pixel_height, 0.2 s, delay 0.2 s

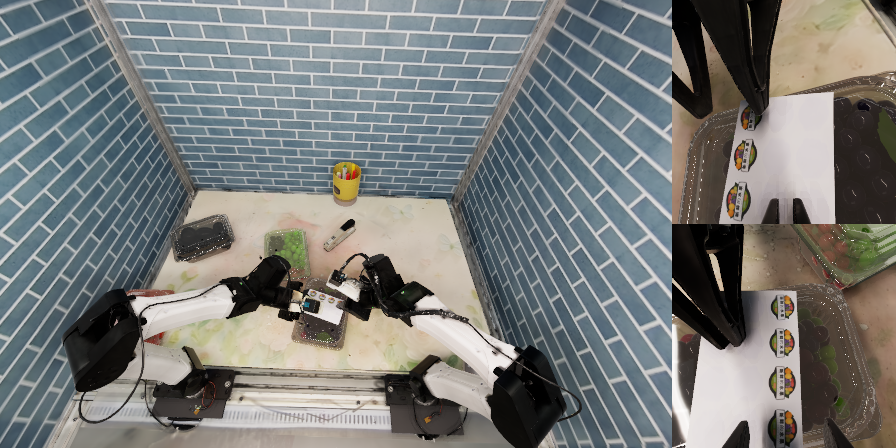R 40 738 333, -63 73 26, 33 -5 94, 40. L -40 755 319, 78 63 6, -23 36 -90, 7. Camera 866, 2 77 64, 100 -3 0

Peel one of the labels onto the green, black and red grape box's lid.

R343300126499500499497 L311310094496498507499
